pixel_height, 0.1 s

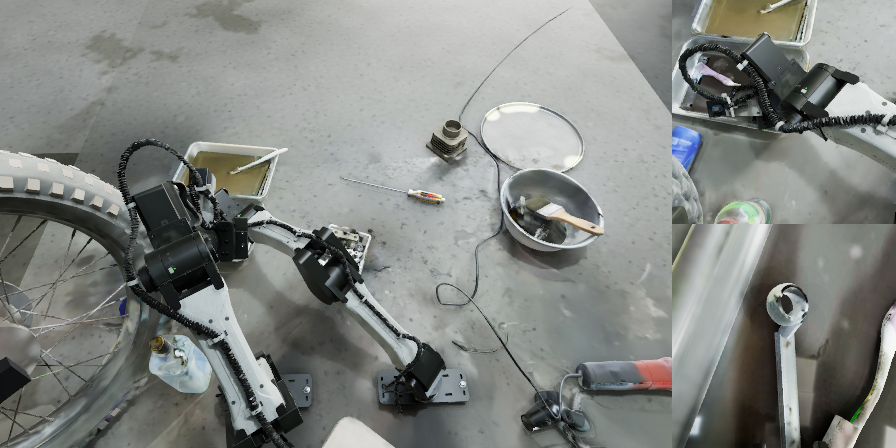R -329 948 572, -54 81 22, -18 -36 91, 21. L -223 598 386, -8 71 70, 100 7 4, 94. Camera 968, 0 83 56, 100 1 0

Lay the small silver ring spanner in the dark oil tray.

R218241023502500502501 L213231371500500500500
